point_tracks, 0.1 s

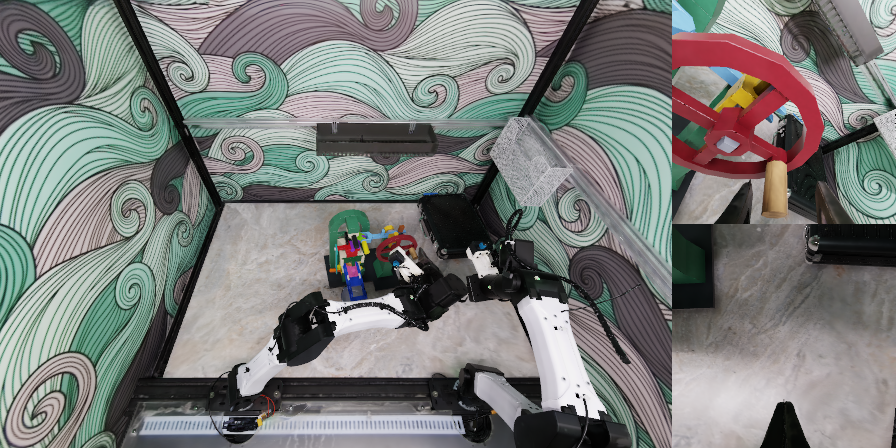R 376 173 766, -7 22 97, 99 -11 9, 0. L 228 92 794, 3 -63 77, 67 -56 -49, 43. Camera 887, 0 -64 -76
0: (498.7, 286.2, 0.649)
1: (467.5, 286.5, 0.765)
2: (474.3, 285.6, 0.767)
10: (423.8, 290.0, 0.701)
11: (423.8, 250.3, 0.779)
12: (406.1, 261.3, 0.810)

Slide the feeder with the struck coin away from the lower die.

0: (498.7, 286.3, 0.649)
1: (467.5, 286.5, 0.765)
2: (474.3, 285.5, 0.767)
10: (424.9, 300.2, 0.686)
11: (425.1, 258.9, 0.764)
12: (406.6, 269.8, 0.794)
